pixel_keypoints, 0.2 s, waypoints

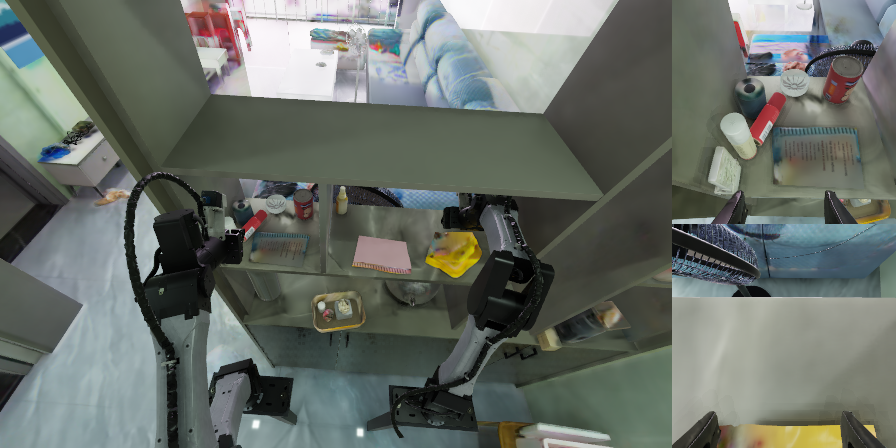R 383 -6 885, 1 12 99, 100 6 -2, 72. L -238 20 625, 3 -34 94, 100 5 -1, 47. Camera 1127, 3 -62 -79

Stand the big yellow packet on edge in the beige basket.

R632498526600504523631507522 L371548500410514500383512500
